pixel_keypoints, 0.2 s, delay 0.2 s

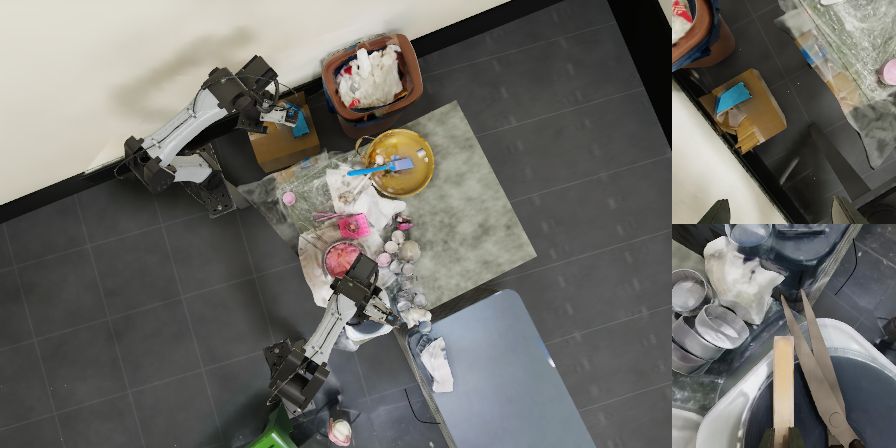R 111 233 1408, 47 38 80, -54 84 -8, 9. L -179 -268 1311, 25 13 96, -20 98 -8, 55. Camera 1489, 0 -7 -100

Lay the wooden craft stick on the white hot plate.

R521605500541618500538627500 L412322500428369500435324500
